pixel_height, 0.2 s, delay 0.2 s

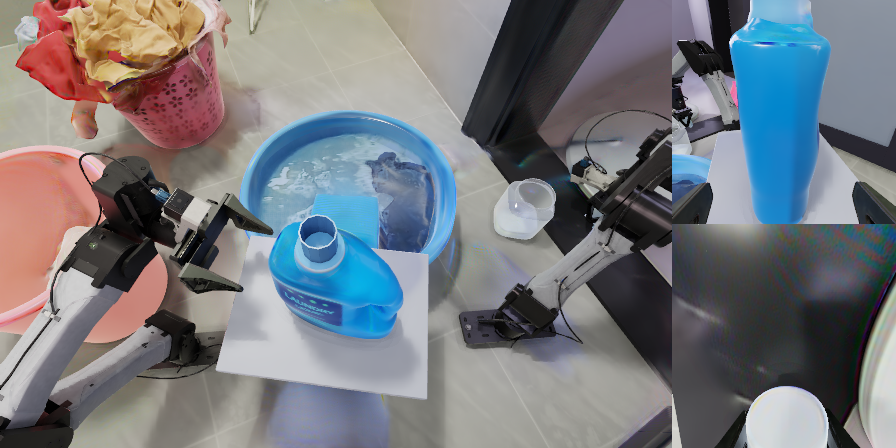R 618 790 443, 1 100 0, 83 -1 55, 43. L -131 477 204, 93 1 -37, -37 -2 -93, 91. Camera 840, -2 88 47, 100 2 0

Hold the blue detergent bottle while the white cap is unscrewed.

R589223017497498502457 L250257363500500500501
